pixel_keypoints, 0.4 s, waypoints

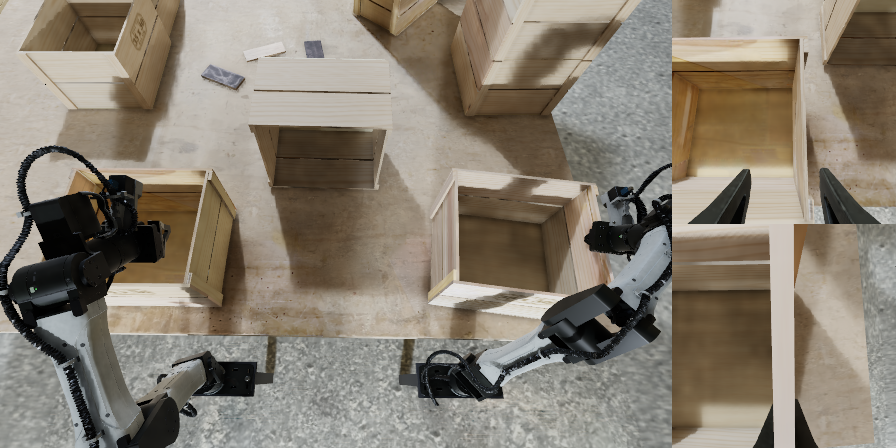R 613 36 819, 4 6 100, 99 12 -5, 7. L -352 12 654, 1 -26 97, 100 1 -1, 49. Camera 952, 0 -41 -91

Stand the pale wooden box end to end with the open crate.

R802508439749504447757507450 L278541499334509499301509499
